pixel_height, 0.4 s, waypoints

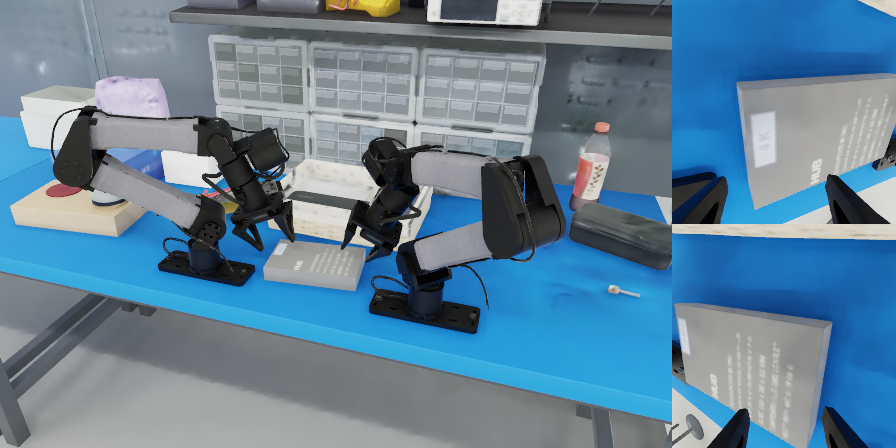R 42 571 933, -43 87 25, 87 47 -12, 54. L -128 570 970, 40 92 -4, 90 -40 -20, 73. Camera 635, 0 48 88, 100 0 0

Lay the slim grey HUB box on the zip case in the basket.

R347257041503501504501 L289250043501500493499
